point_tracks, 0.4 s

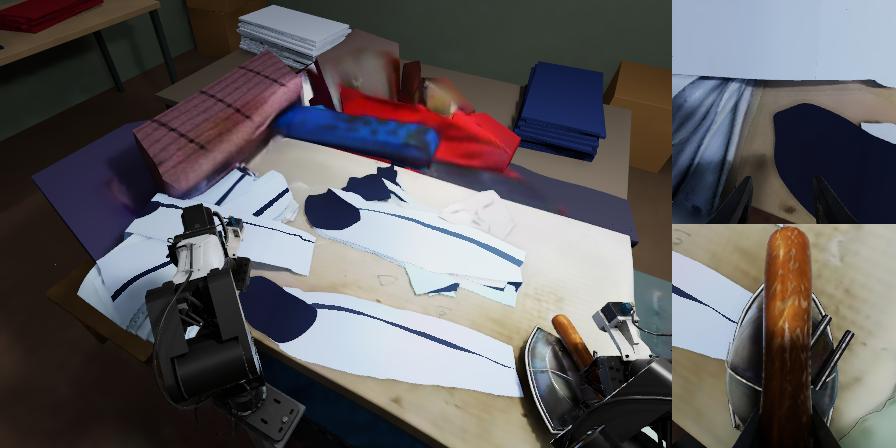R 446 263 660, -14 35 93, 99 4 13, 31. L -222 123 861, 7 33 94, 99 10 -10, 45. Camera 775, 0 -70 -72
0: (659.9, 379.3, 0.549)
1: (582.1, 377.5, 0.657)
2: (609.0, 377.2, 0.664)
10: (217.7, 266.8, 0.748)
11: (250.7, 280.7, 0.857)
12: (222.9, 277.4, 0.864)

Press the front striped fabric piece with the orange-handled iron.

0: (678.2, 379.5, 0.541)
1: (611.9, 377.4, 0.653)
2: (623.5, 377.6, 0.653)
10: (217.7, 266.7, 0.748)
11: (250.6, 280.7, 0.857)
12: (222.9, 277.4, 0.864)
